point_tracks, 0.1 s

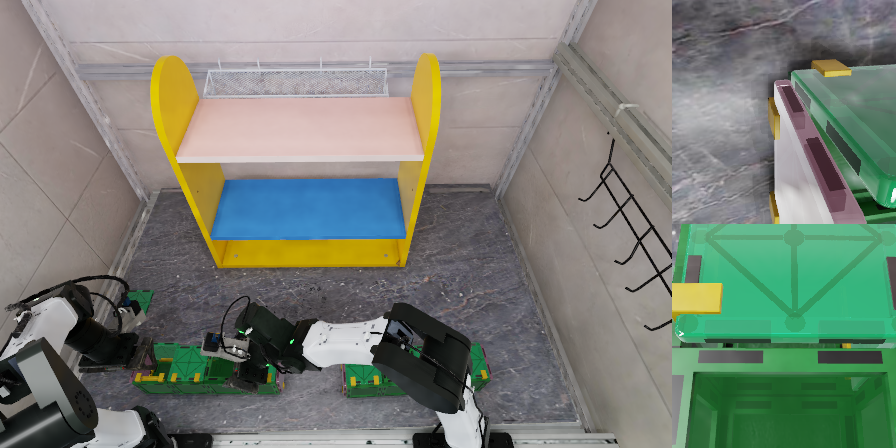R -224 304 804, -73 43 52, 1 -77 64, 81. L -439 306 807, 18 65 74, 98 -10 -15, 93. Camera 888, -1 -64 -77
0: (267.5, 350.9, 0.741)
1: (227.5, 389.7, 0.772)
2: (236.1, 342.3, 0.836)
10: (96.7, 342.4, 0.719)
11: (156.6, 364.4, 0.798)
12: (109.6, 366.8, 0.815)

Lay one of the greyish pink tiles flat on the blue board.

0: (267.4, 350.9, 0.741)
1: (228.0, 386.3, 0.776)
2: (235.5, 345.1, 0.832)
10: (97.4, 341.8, 0.719)
11: (157.9, 362.3, 0.801)
12: (110.8, 365.0, 0.818)
